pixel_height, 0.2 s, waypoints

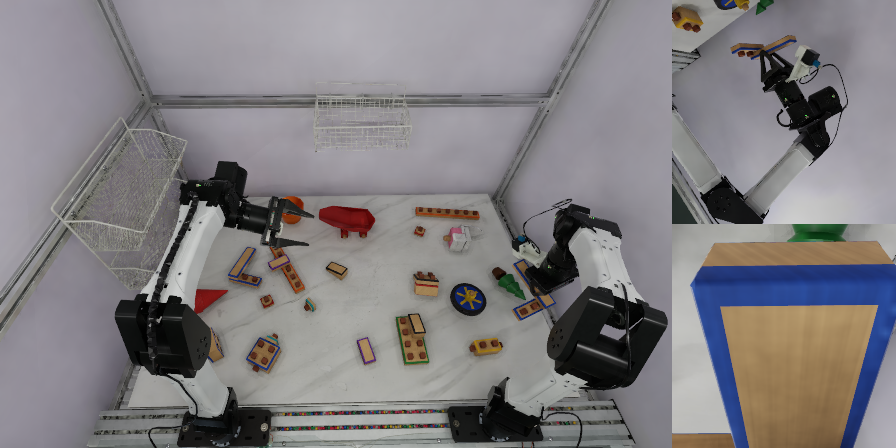R 516 725 402, 14 99 1, 91 -14 38, 31. L -62 543 445, 94 34 1, 17 -51 84, 56. Camera 878, 0 76 65, 100 0 0

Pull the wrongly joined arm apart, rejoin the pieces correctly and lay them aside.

R549309135488506501469 L306230334500500500501
